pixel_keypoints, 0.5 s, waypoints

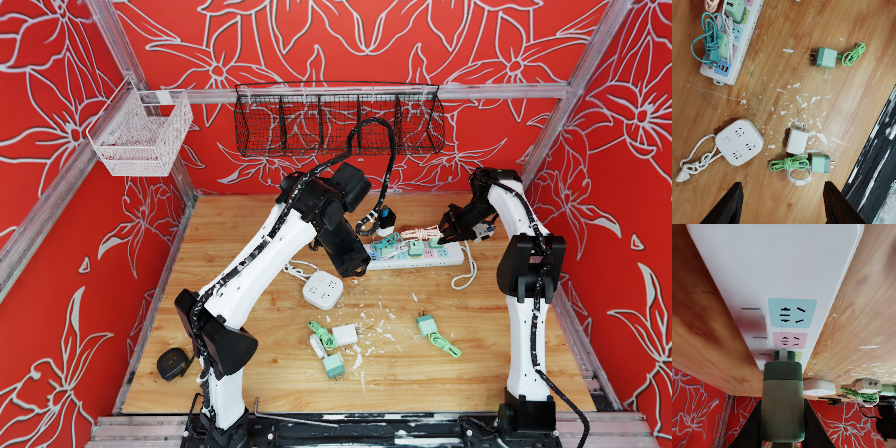R 300 39 985, -53 55 64, 7 78 -62, 26. L 37 79 724, 33 50 80, 42 68 -60, 57. Camera 880, -1 -65 -76

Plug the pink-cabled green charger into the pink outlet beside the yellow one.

R636486500602517490604525506 L499515500527578497509534503
